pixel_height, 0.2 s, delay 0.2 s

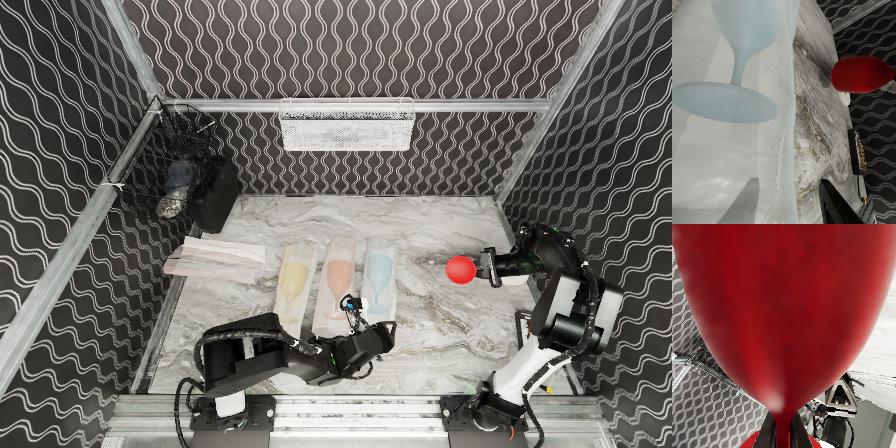R 346 750 441, -81 55 20, 13 51 -85, 11. L 137 835 315, 63 45 64, 64 -76 -10, 41. Camera 908, 0 78 63, 100 0 0

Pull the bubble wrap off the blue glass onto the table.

R458247180474522538489 L387327073500500500501
